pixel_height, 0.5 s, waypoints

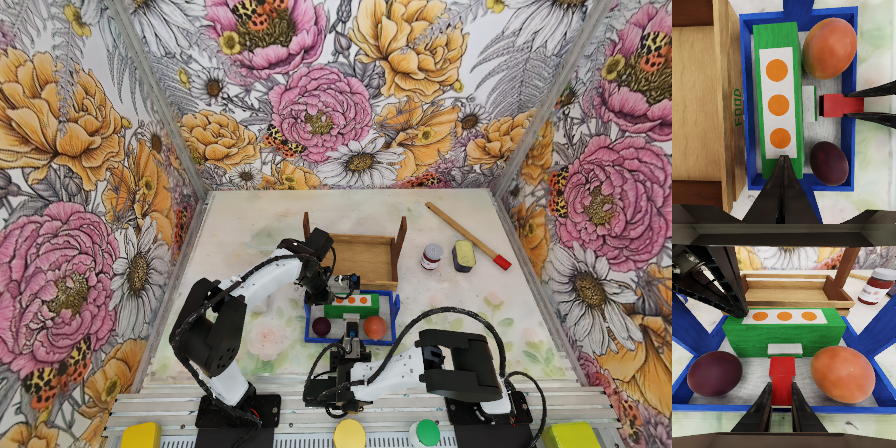R 39 845 294, 4 41 91, 100 -1 -4, 20. L -14 806 383, 38 92 -2, -6 0 -100, 0. Camera 889, 0 78 63, 100 0 0

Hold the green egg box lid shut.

R351335042500499501480 L334300079500501496500
